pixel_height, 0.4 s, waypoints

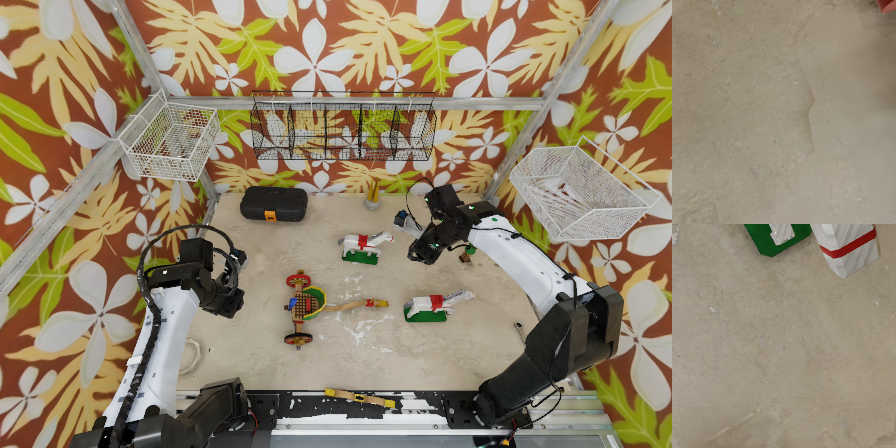R 225 638 409, -27 94 23, 62 -2 78, 33. L -260 659 270, 9 97 24, 94 0 -35, 32. Camera 799, 0 78 63, 100 0 0

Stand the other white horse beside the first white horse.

R403235164504441518507 L234303140500500500499
